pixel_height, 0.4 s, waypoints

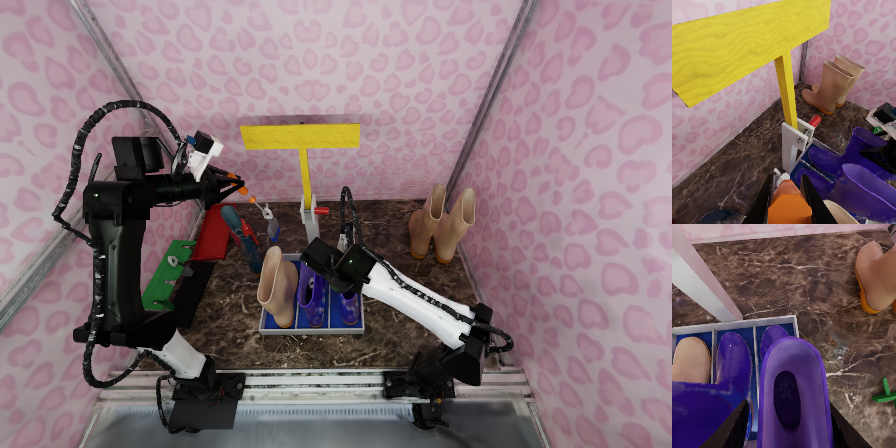R 18 637 372, 9 76 64, 99 -1 -12, 58. L -243 407 462, 74 39 55, 60 -1 -80, 20. Camera 889, -2 78 63, 100 2 0

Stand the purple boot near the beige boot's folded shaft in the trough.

R348264253500500499510 L237182482500500500480
